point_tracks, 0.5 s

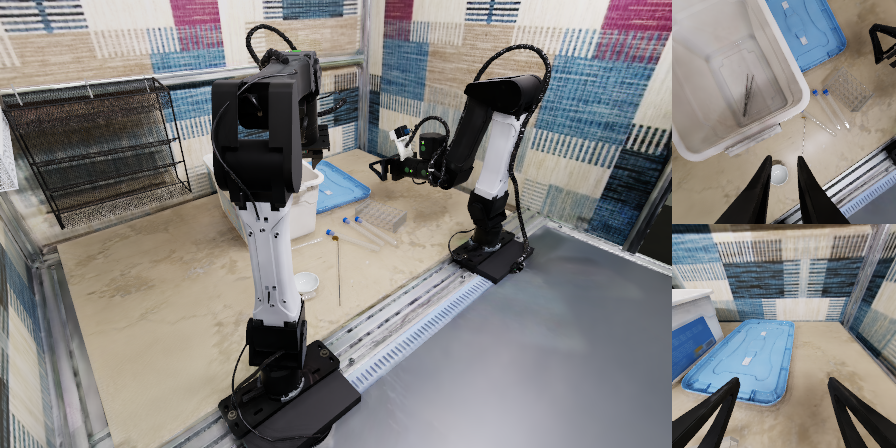R 146 -190 1095, -66 -26 71, 75 -34 57, 94. L -66 -133 798, -2 51 86, 100 -7 6, 27. Camera 564, 0 -84 -54
0: (415.3, 168.2, 1.011)
1: (370.7, 166.9, 1.063)
2: (395.7, 157.9, 1.128)
10: (303.2, 124.7, 0.695)
11: (317.0, 164.2, 0.799)
12: (296.2, 165.4, 0.797)

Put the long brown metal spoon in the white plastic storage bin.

0: (415.3, 168.1, 1.010)
1: (370.7, 166.8, 1.063)
2: (395.7, 157.8, 1.128)
10: (337.9, 165.6, 0.697)
11: (348.2, 208.4, 0.786)
12: (326.6, 209.2, 0.784)
